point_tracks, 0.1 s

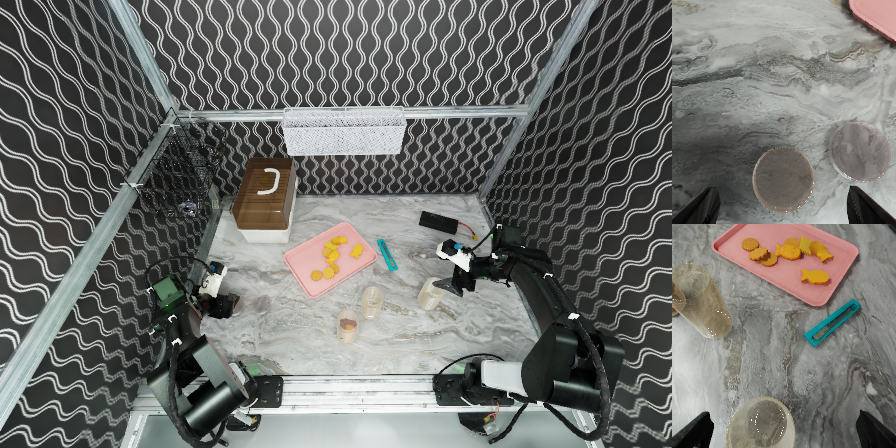R 300 134 805, -67 16 73, 40 -75 53, 88. L -337 217 853, 18 -1 98, 97 20 -17, 76. Camera 893, -1 -63 -78
0: (484.4, 268.5, 0.717)
1: (436.6, 286.8, 0.776)
2: (444.1, 255.4, 0.833)
10: (199.3, 307.1, 0.735)
11: (239.5, 299.2, 0.845)
12: (211.3, 291.7, 0.861)

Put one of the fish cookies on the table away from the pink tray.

0: (456.8, 243.4, 0.739)
1: (416.8, 268.0, 0.803)
2: (426.0, 240.0, 0.864)
10: (199.3, 307.1, 0.735)
11: (239.5, 299.3, 0.845)
12: (211.1, 291.7, 0.861)
